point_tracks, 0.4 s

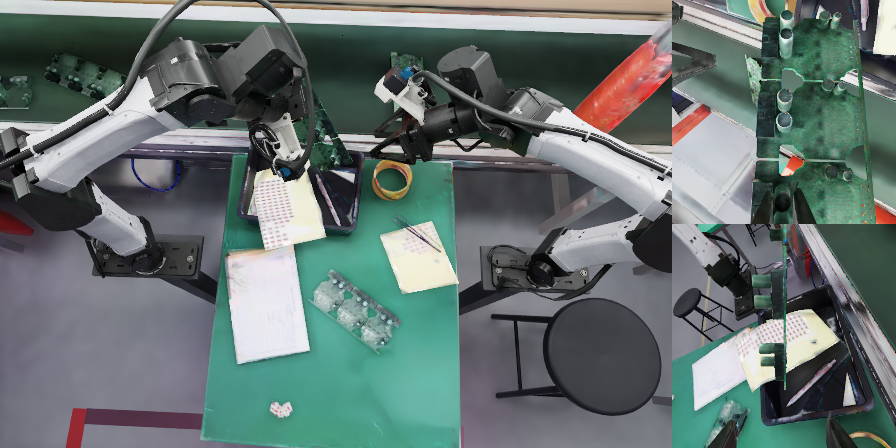R 74 -140 796, -85 18 50, 22 -73 65, 50. L -55 -188 746, 43 -14 89, -88 18 45, 11. Camera 962, 0 -29 -96
0: (446.2, 122.9, 0.737)
1: (375.5, 155.7, 0.773)
2: (382.2, 130.7, 0.819)
10: (259.6, 100.1, 0.639)
11: (294.4, 110.3, 0.753)
12: (310.3, 104.8, 0.739)

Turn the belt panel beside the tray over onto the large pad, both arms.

0: (446.1, 122.4, 0.736)
1: (375.4, 155.0, 0.773)
2: (382.0, 130.3, 0.818)
10: (258.0, 99.8, 0.635)
11: (296.7, 108.6, 0.746)
12: (307.2, 104.9, 0.737)
